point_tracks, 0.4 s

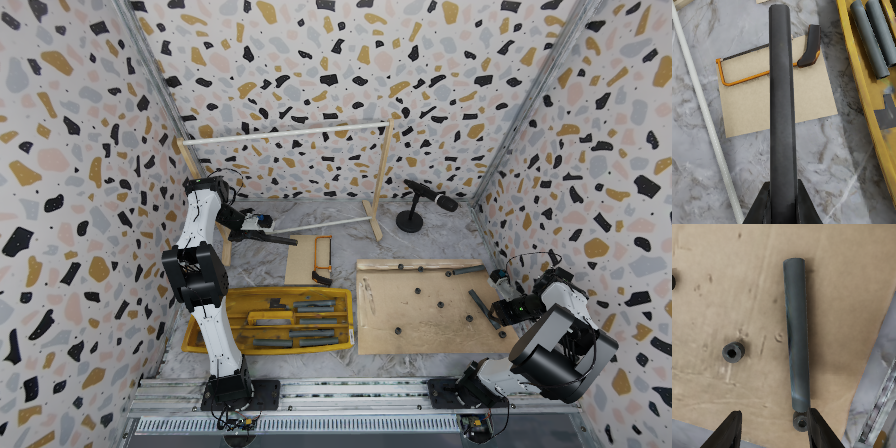R 490 272 844, -16 44 89, 95 -17 26, 41. L -235 41 877, 55 48 68, -17 87 -47, 14. Camera 894, 1 -64 -77
0: (527.8, 306.8, 0.737)
1: (489.2, 316.3, 0.836)
2: (505.4, 311.1, 0.851)
10: (230.7, 218.2, 0.795)
11: (259.9, 241.8, 0.869)
12: (263.2, 232.1, 0.885)

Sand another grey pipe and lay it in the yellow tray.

0: (532.7, 303.5, 0.729)
1: (494.0, 312.2, 0.831)
2: (511.2, 306.7, 0.844)
10: (230.7, 218.2, 0.795)
11: (260.6, 239.7, 0.873)
12: (262.5, 234.1, 0.882)
